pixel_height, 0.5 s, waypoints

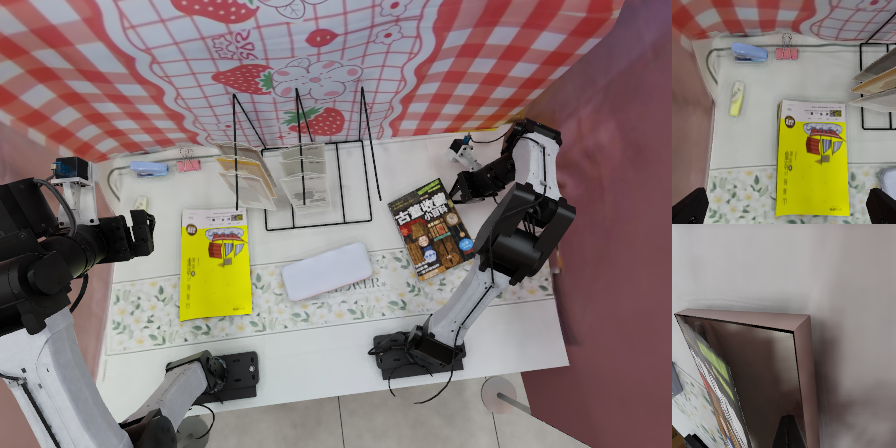R 272 873 256, -52 83 -18, 80 55 22, 0. L -343 598 134, -5 87 48, 100 1 10, 95. Camera 910, 0 98 22, 100 0 0

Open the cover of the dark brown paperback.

R425199120507502483500
